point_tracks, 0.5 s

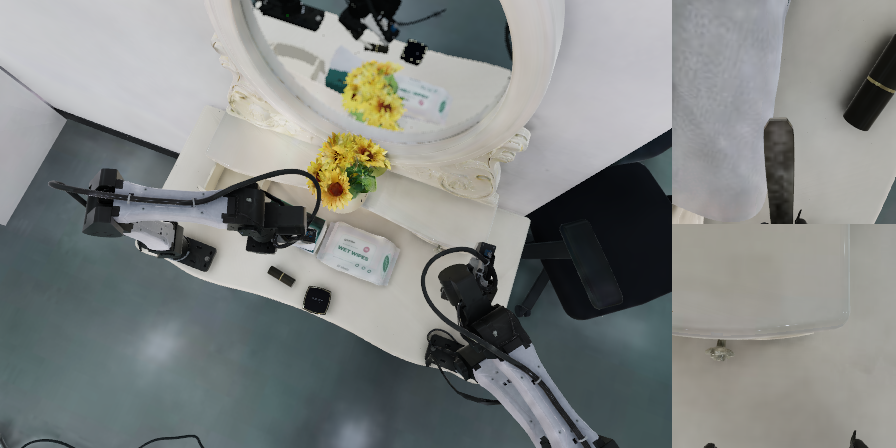R 294 114 932, 21 -35 91, 95 29 -11, 53. L -158 32 975, 0 23 97, -10 97 -23, 8. Camera 1238, -1 -24 -97
0: (469.4, 301.6, 0.823)
1: (449.1, 269.0, 0.936)
2: (480.8, 278.7, 0.928)
10: (260.5, 225.9, 0.858)
11: (268.8, 243.2, 0.971)
12: (270.5, 231.7, 0.978)

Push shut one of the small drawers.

0: (481.0, 298.9, 0.789)
1: (453.2, 269.6, 0.905)
2: (486.6, 277.0, 0.900)
10: (284.1, 247.1, 0.852)
11: (291.2, 258.9, 0.967)
12: (290.7, 250.6, 0.971)
